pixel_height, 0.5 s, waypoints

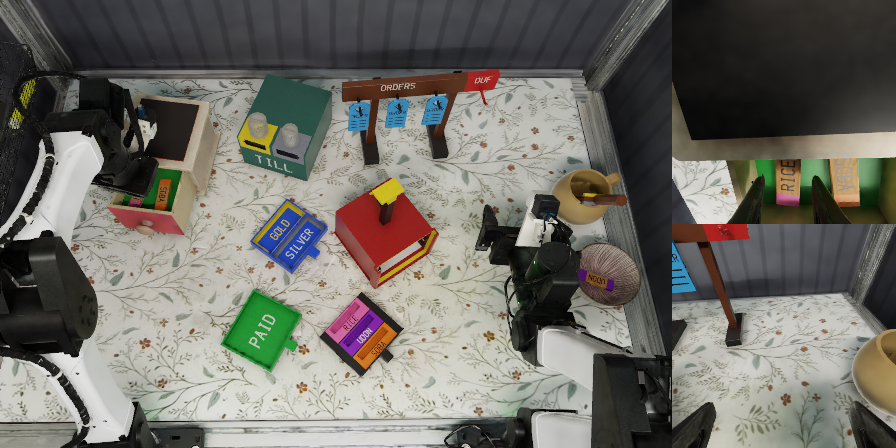R 320 815 372, 5 30 95, 100 3 -6, 91. L -348 828 433, -7 98 19, 97 12 -23, 31. Camera 928, 1 92 40, 100 -1 0

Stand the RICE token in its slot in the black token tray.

R516214114 L138189091499502500499
